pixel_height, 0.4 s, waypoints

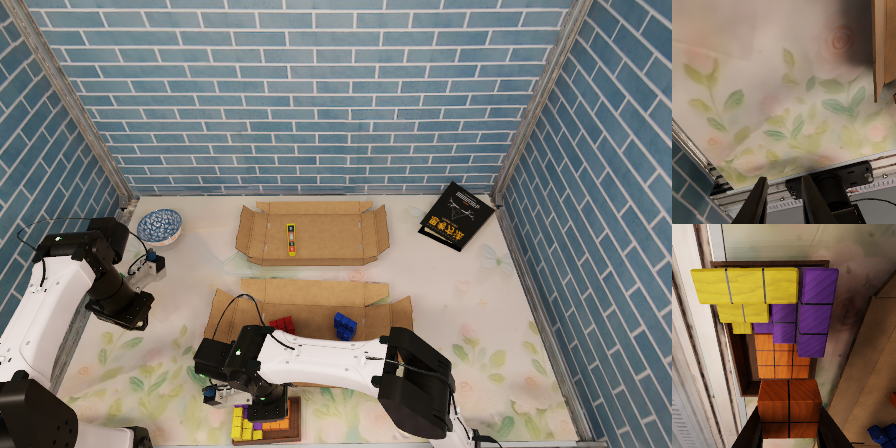R -116 812 220, 3 100 -1, -7 1 100, 35. L -391 726 347, -1 100 0, 94 1 -33, 25. Camera 895, 0 77 64, 100 0 0

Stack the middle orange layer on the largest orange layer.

R274408052500499500494 L137323169500500500499
